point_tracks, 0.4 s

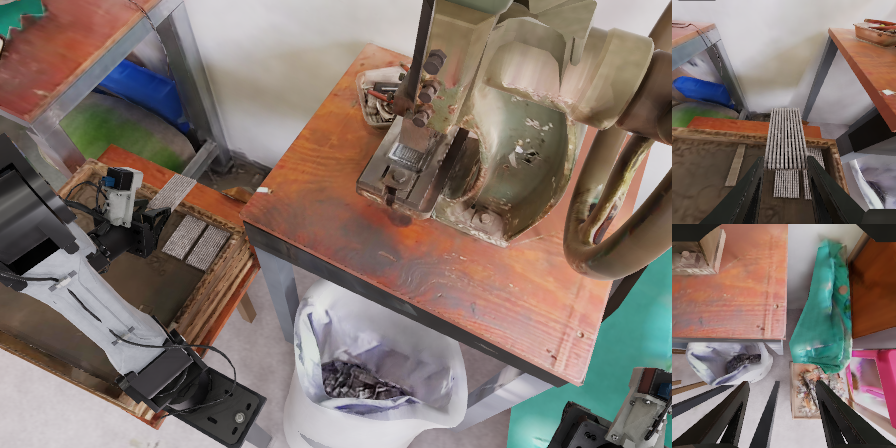R 323 247 591, 29 -12 95, 89 40 -22, 70. L -321 -26 851, 36 -48 80, 92 31 -23, 45. Camera 726, 0 -49 -87
0: (626.3, 487.7, 0.477)
1: (562.1, 407.1, 0.601)
2: (636.5, 443.2, 0.581)
10: (104.4, 244.2, 0.756)
11: (170.5, 214.9, 0.844)
12: (139.7, 203.7, 0.859)

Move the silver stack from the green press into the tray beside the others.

0: (626.3, 487.6, 0.477)
1: (562.1, 407.0, 0.601)
2: (636.6, 443.0, 0.581)
10: (81.9, 258.0, 0.783)
11: (147.2, 225.3, 0.866)
12: (123.3, 214.1, 0.878)
